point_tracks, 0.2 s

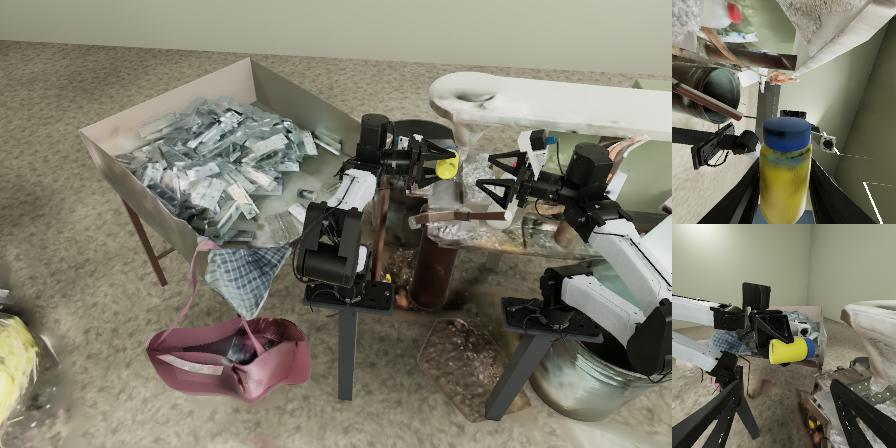R 321 -111 971, -88 -30 37, 47 -60 64, 95. L 244 -130 1010, 100 4 4, 6 -77 -63, 47. Camera 909, 0 -69 -72
0: (548.1, 186.5, 0.927)
1: (481.0, 186.4, 0.934)
2: (495.0, 157.4, 1.007)
10: (393.0, 162.2, 1.005)
11: (450.7, 151.3, 0.989)
12: (444.2, 177.4, 1.031)

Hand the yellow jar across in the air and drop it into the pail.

0: (546.8, 186.5, 0.925)
1: (480.4, 187.0, 0.926)
2: (492.6, 155.8, 0.999)
10: (395.7, 162.2, 0.998)
11: (452.4, 161.8, 0.986)
12: (450.6, 169.7, 1.000)
